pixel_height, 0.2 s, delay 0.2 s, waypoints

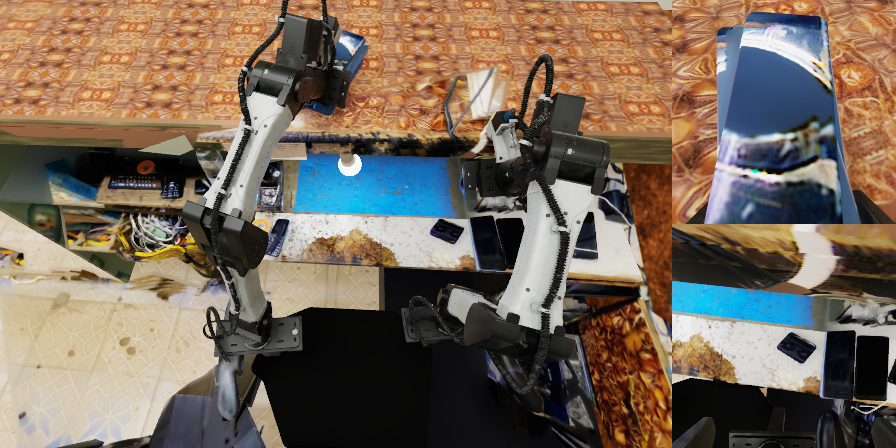R 289 561 389, -4 88 48, 100 0 8, 94. L -19 508 615, 31 60 74, 92 0 -38, 74. Camera 875, -1 88 47, 100 1 0

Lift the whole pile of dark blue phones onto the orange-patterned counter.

R487182314 L330082369501501500515
